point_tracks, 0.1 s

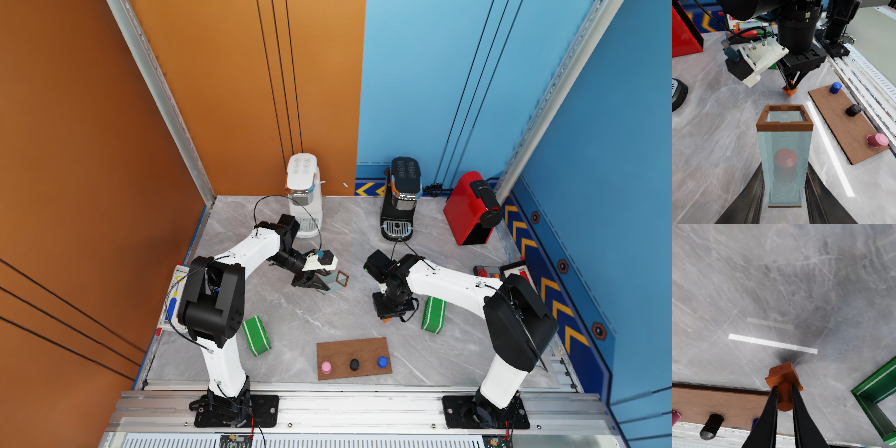R 149 261 867, -4 63 78, 98 -12 15, 15. L -24 165 851, 77 55 34, -26 75 -61, 37. Camera 877, 0 -64 -76
0: (395.5, 295.6, 0.773)
1: (381.7, 314.9, 0.864)
2: (393.2, 312.9, 0.869)
10: (293.1, 260.6, 0.810)
11: (324.7, 290.6, 0.833)
12: (330.2, 273.4, 0.868)

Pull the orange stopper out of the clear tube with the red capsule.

0: (394.7, 297.8, 0.777)
1: (385.3, 317.1, 0.868)
2: (391.9, 315.8, 0.871)
10: (293.1, 260.6, 0.810)
11: (326.5, 284.9, 0.845)
12: (328.4, 278.8, 0.857)
